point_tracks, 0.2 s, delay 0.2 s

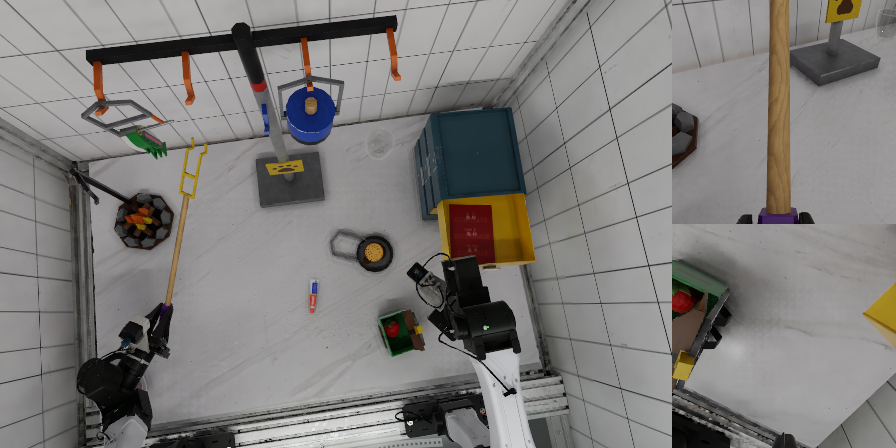R 231 165 916, 4 6 100, 68 -74 2, 0. L -386 196 1009, 37 -82 43, 93 37 -9, 20. Camera 1164, 0 -19 -98
0: (462.8, 312.6, 0.796)
1: (445.5, 308.3, 0.915)
2: (452.0, 301.0, 0.916)
10: (135.1, 362.0, 0.957)
11: (172.8, 314.4, 1.007)
12: (157.0, 307.6, 1.011)

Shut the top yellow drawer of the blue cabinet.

0: (502.0, 287.4, 0.800)
1: (475.2, 283.4, 0.919)
2: (484.8, 281.6, 0.919)
10: (135.1, 361.9, 0.957)
11: (170.7, 313.5, 1.008)
12: (159.1, 308.5, 1.011)
